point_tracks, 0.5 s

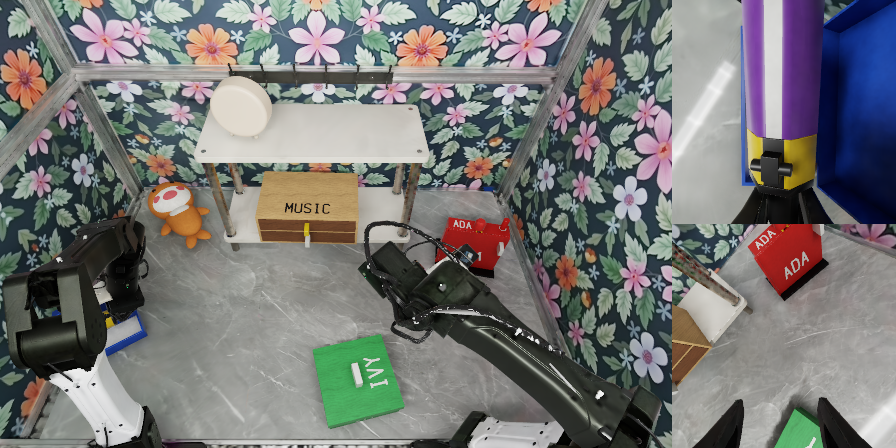R 164 121 733, 27 -1 96, 66 73 -18, 54. L -489 203 881, -34 75 57, -56 -65 52, 21. Camera 883, 1 -64 -76
0: (418.9, 300.4, 0.617)
1: (409.3, 273.3, 0.739)
2: (436.5, 302.9, 0.726)
10: (122.6, 277.9, 0.813)
11: (118.8, 306.2, 0.892)
12: (123.7, 320.1, 0.871)

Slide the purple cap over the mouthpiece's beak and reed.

0: (418.8, 300.3, 0.617)
1: (409.0, 273.0, 0.739)
2: (436.5, 303.0, 0.726)
10: (122.1, 278.9, 0.811)
11: (118.7, 309.4, 0.886)
12: (122.2, 319.6, 0.870)
